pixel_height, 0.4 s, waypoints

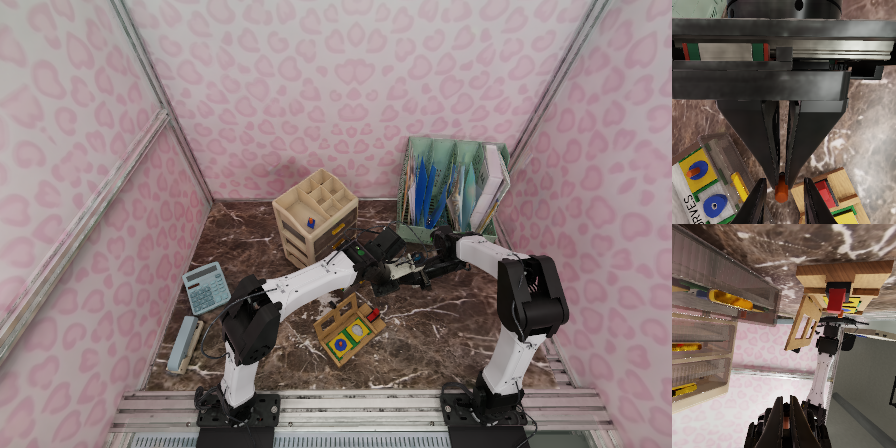R 160 751 413, -92 36 -16, 23 16 -96, 7. L 145 734 404, 44 86 25, 25 15 -96, 29. Camera 887, -1 77 64, 100 1 0

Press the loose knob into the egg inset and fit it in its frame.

R395281135500500500493 L390280153502502502471
